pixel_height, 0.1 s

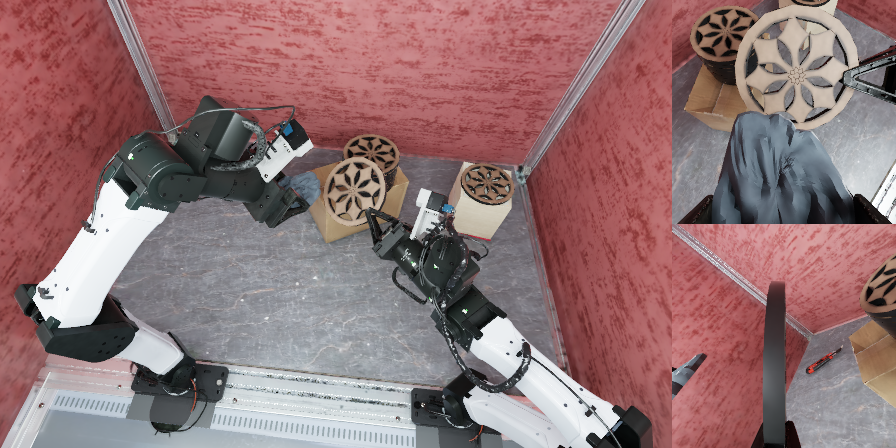R 87 579 417, -57 0 82, 53 76 37, 9. L -63 506 408, 59 70 40, 57 -1 -82, 74. Camera 904, 2 83 56, 100 -3 0

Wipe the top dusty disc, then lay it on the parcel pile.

R374214327462499557491 L292192397500500500459
